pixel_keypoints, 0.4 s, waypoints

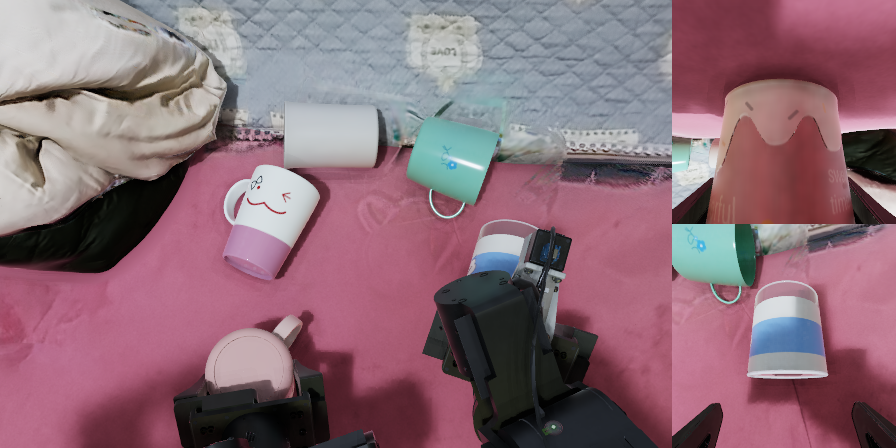R 166 93 652, 21 -25 95, 95 30 -13, 91. L -82 150 647, -15 -38 91, -98 14 -11, 83. Camera 744, 0 -38 -92

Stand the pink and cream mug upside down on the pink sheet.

R673727500611615500726670500 L421852504383734506446718500
